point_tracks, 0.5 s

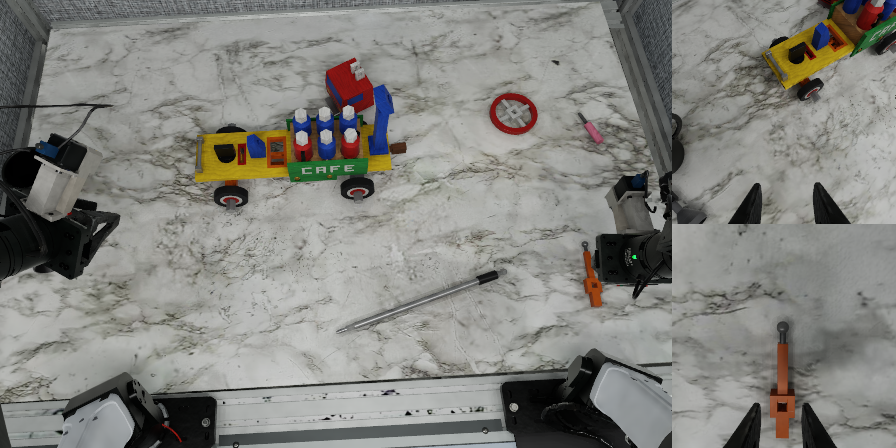R 403 58 763, 1 14 99, 100 1 -1, 27. L -292 -10 633, 32 -26 91, 88 43 -19, 34. Camera 790, -1 -38 -93
0: (655.2, 256.6, 0.644)
1: (590.1, 262.8, 0.763)
2: (622.0, 263.2, 0.763)
10: (13.5, 245.0, 0.523)
11: (117.7, 225.1, 0.628)
12: (83.1, 206.7, 0.638)

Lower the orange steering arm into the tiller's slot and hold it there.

0: (640.6, 257.3, 0.674)
1: (580.8, 262.6, 0.793)
2: (611.9, 263.0, 0.792)
10: (13.4, 245.0, 0.523)
11: (117.8, 225.1, 0.628)
12: (83.0, 206.6, 0.638)
